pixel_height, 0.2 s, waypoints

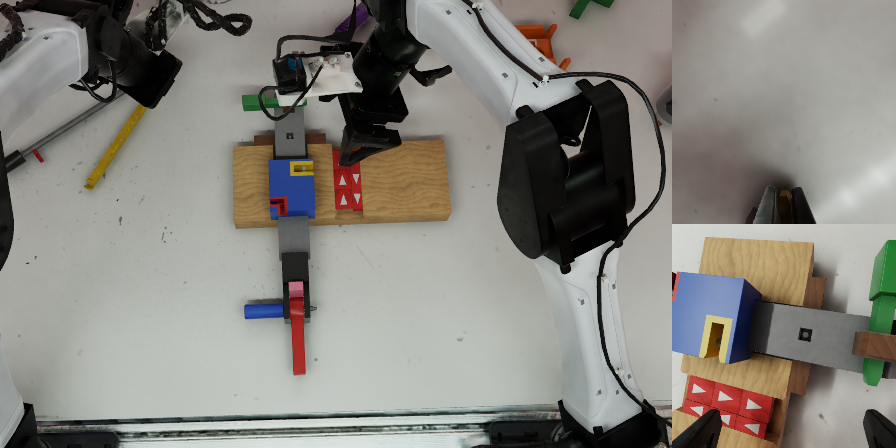R 33 795 380, -40 88 -26, -24 17 96, 92. L -192 838 464, 19 93 30, 81 2 -59, 8. Camera 854, 4 95 31, 100 -4 0

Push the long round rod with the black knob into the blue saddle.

R338125059500500500500 L172085016498492499497
